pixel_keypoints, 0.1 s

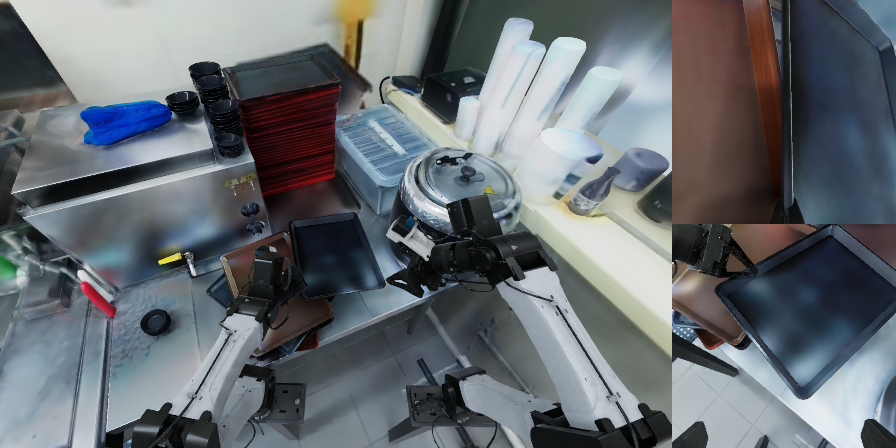R 138 89 630, -63 21 75, 47 -66 58, 86. L -102 145 789, 28 -9 95, 77 -57 -29, 2. Camera 829, 2 -65 -76

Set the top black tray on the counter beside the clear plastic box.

R613551500553591497571535503 L444581498463553501459557498
